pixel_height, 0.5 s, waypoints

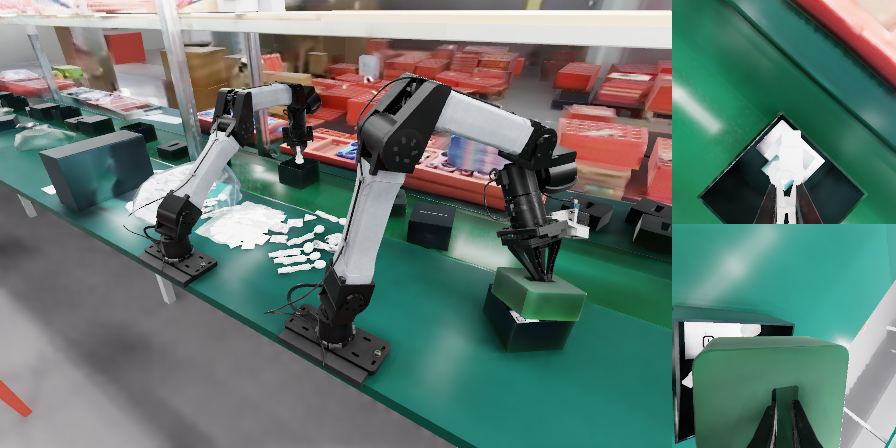R 353 407 499, 23 83 -51, 22 -56 -80, 13. L -137 450 1246, -6 90 43, 99 1 13, 14. Camera 545, -1 52 86, 100 1 0

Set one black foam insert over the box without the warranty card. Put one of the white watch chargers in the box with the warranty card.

R541276135505503503508 L299153092501497500486
